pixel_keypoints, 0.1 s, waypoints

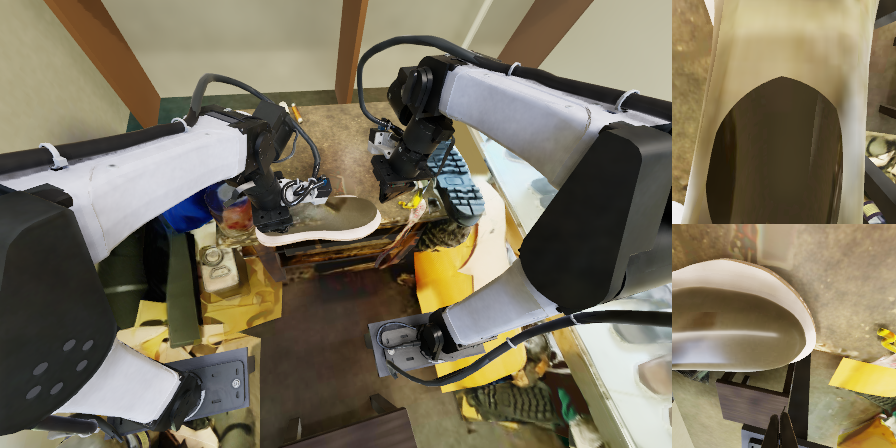R 99 -55 529, -23 53 82, 92 -16 37, 0. L -116 -15 540, 8 40 91, 24 88 -40, 54. Camera 557, 9 -41 -91

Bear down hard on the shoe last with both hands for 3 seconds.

R579386488546453492555451492 L432422437457482467454455442
